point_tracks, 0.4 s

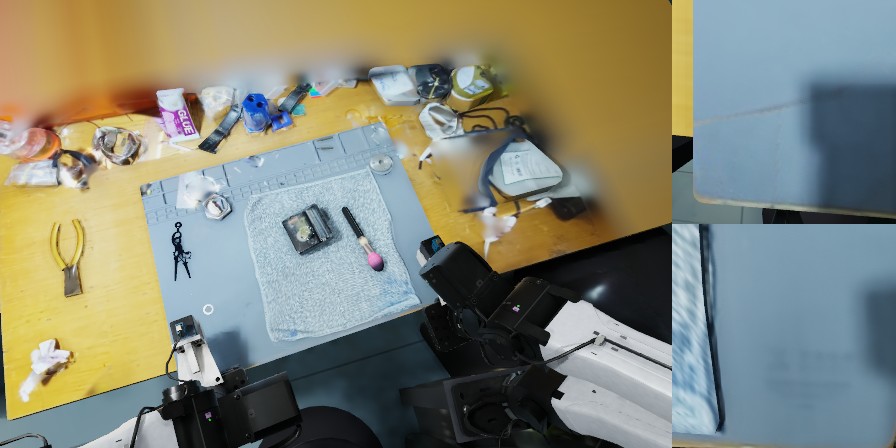R 165 138 732, -13 15 98, 92 -36 18, 0. L -168 233 665, -18 9 98, 92 -32 20, 0. Camera 711, 7 -33 -94
0: (475.4, 316.4, 0.615)
1: (437.0, 315.7, 0.730)
2: (448.3, 310.7, 0.734)
10: (210.0, 416.1, 0.548)
11: (223.5, 387.1, 0.667)
12: (209.6, 392.7, 0.663)

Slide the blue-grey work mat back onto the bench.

0: (462.0, 308.5, 0.606)
1: (424.4, 302.5, 0.723)
2: (436.4, 298.5, 0.726)
10: (191.0, 400.9, 0.550)
11: (210.0, 371.8, 0.670)
12: (195.9, 376.3, 0.667)
